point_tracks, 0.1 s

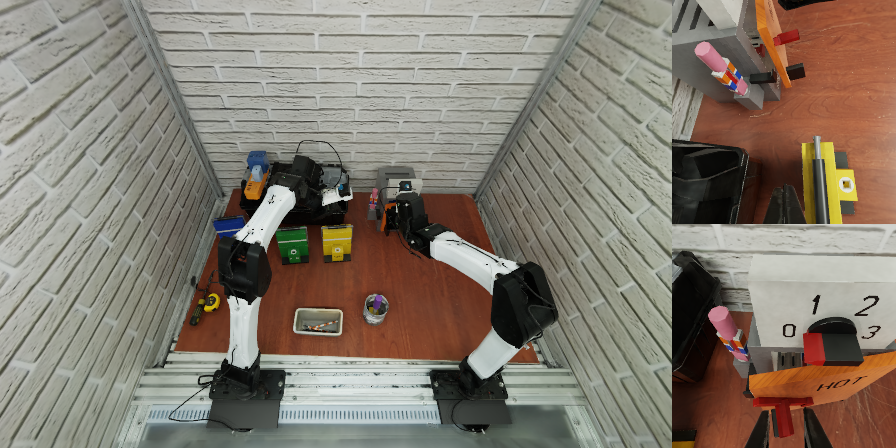R 203 -47 898, -2 -38 93, 100 -3 1, 21. L 4 -47 883, 68 25 69, 8 91 -41, 0. Camera 885, 1 -62 -78
0: (406.6, 223.3, 0.787)
1: (391.0, 210.0, 0.898)
2: (403.3, 209.7, 0.898)
10: (309.5, 198.2, 0.800)
11: (337.4, 212.5, 0.878)
12: (336.9, 207.0, 0.887)

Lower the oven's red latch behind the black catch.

0: (410.3, 234.6, 0.791)
1: (391.9, 218.9, 0.898)
2: (404.0, 217.6, 0.900)
10: (309.6, 198.1, 0.800)
11: (337.4, 212.4, 0.878)
12: (336.9, 207.0, 0.886)
